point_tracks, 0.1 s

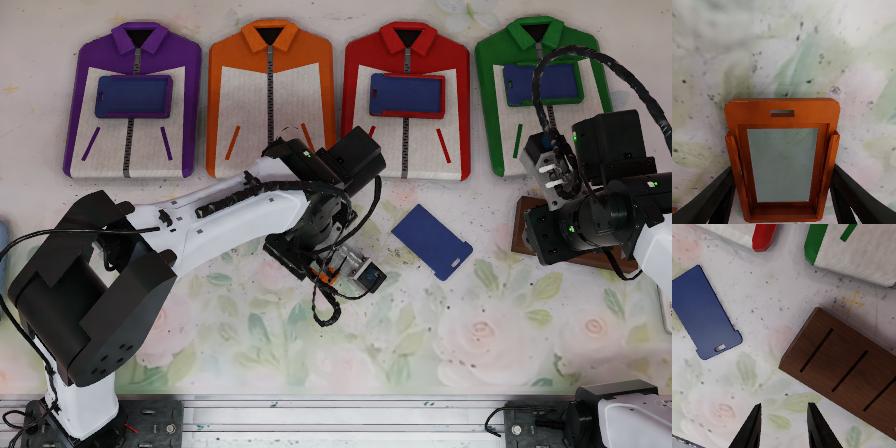R 260 13 812, -14 12 98, 94 -30 17, 33. L -32 28 884, 1 30 95, -64 74 -23, 66. Camera 872, -1 -30 -95
0: (591.8, 221.9, 0.694)
1: (522.9, 240.2, 0.807)
2: (559.7, 227.7, 0.816)
10: (308.2, 217.8, 0.770)
11: (292.2, 268.1, 0.874)
12: (332.5, 221.6, 0.894)

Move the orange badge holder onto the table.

0: (626.0, 207.0, 0.672)
1: (554.1, 226.0, 0.788)
2: (593.3, 218.6, 0.794)
10: (308.7, 218.9, 0.773)
11: (295.9, 266.7, 0.878)
12: (331.3, 226.0, 0.895)
